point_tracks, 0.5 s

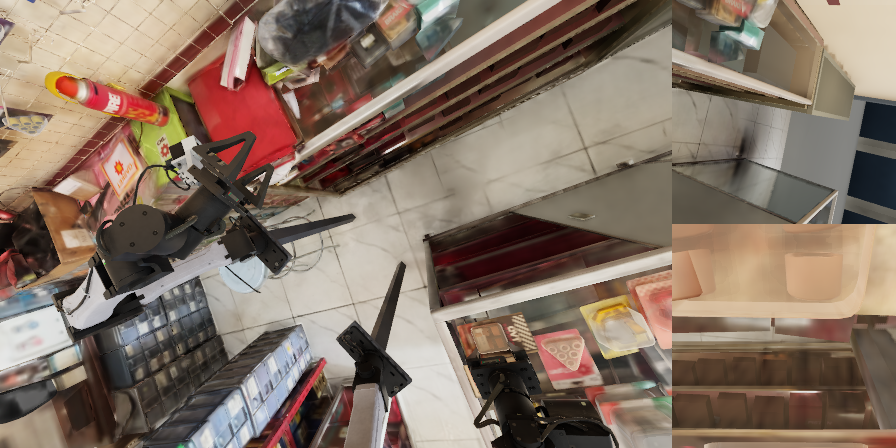R 344 278 570, 33 -19 92, -85 37 38, 63. L -127 -109 422, 64 -75 17, -4 -26 -97, 91. Camera 669, -31 9 -95
0: (509.6, 395.3, 0.459)
1: (515.3, 348.0, 0.554)
2: (474.4, 354.9, 0.585)
10: (203.3, 211.7, 0.402)
11: (244.1, 136.5, 0.369)
12: (267.3, 171.8, 0.476)

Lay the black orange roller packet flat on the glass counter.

0: (501.3, 387.4, 0.488)
1: (501.5, 343.0, 0.590)
2: (466.6, 350.6, 0.614)
10: (203.3, 211.6, 0.401)
11: (244.0, 136.1, 0.368)
12: (267.4, 172.0, 0.476)
